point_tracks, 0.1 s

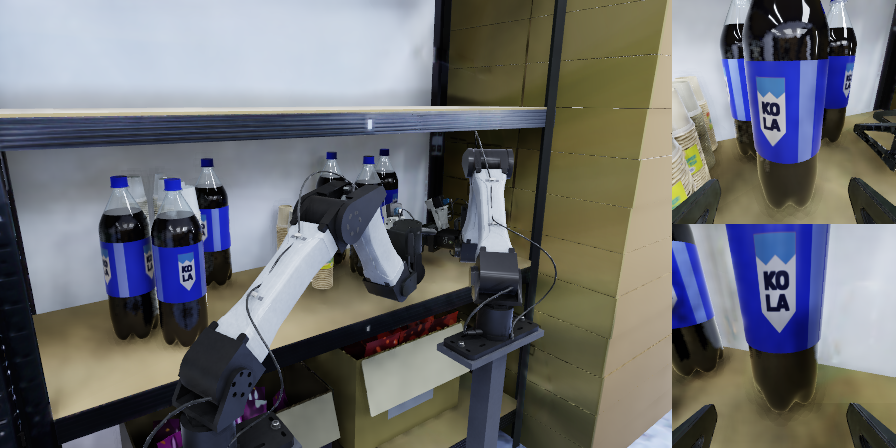R 216 24 1307, -81 -15 56, 58 -18 79, 91. L 102 41 1088, -25 -30 92, 97 -4 25, 91. Camera 437, 0 -97 -26
0: (452.4, 239.6, 1.240)
1: (402.9, 236.3, 1.263)
2: (420.5, 228.8, 1.351)
10: (398.3, 260.4, 0.977)
11: (401.1, 240.2, 1.102)
12: (356.6, 242.6, 1.074)

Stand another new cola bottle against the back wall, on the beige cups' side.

0: (452.4, 237.2, 1.239)
1: (402.8, 234.0, 1.262)
2: (420.7, 225.9, 1.350)
10: (398.3, 260.6, 0.978)
11: (401.2, 240.3, 1.102)
12: (356.4, 242.8, 1.074)
